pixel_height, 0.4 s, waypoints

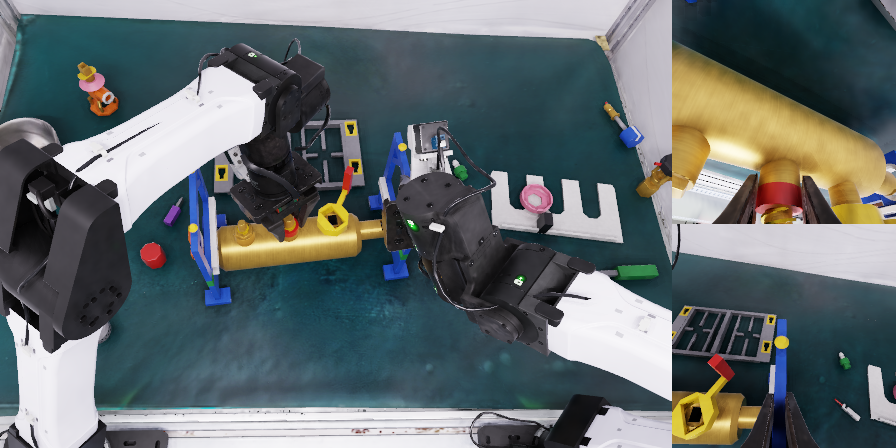R 118 537 325, -14 49 86, 99 -1 16, 9. L -37 627 306, 15 97 -20, 78 1 62, 28. Camera 724, 4 90 44, 100 -5 0

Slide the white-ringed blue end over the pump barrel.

R407188183499502498491 L288226098500498500472
